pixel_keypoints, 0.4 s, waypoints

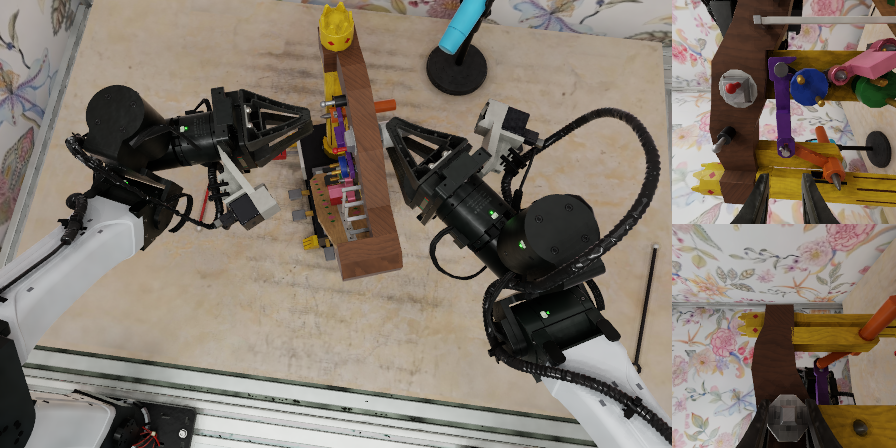R 62 -93 482, -67 -72 19, 0 25 97, 25. L -40 -118 532, 99 -16 -1, 5 25 97, 23. Camera 764, -1 -25 -97

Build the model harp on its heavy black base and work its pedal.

R634493498551366523550378474 L364373500468359496463337504
